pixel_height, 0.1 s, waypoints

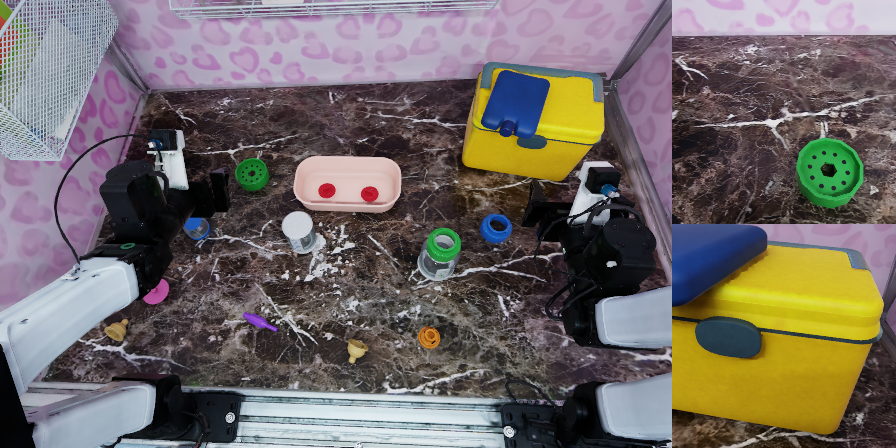R 336 576 351, 12 17 98, 99 -6 -11, 93. L -290 551 397, 5 44 89, 100 0 -6, 93. Camera 699, -7 88 46, 100 8 0

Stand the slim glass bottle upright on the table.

L201175151495503502491
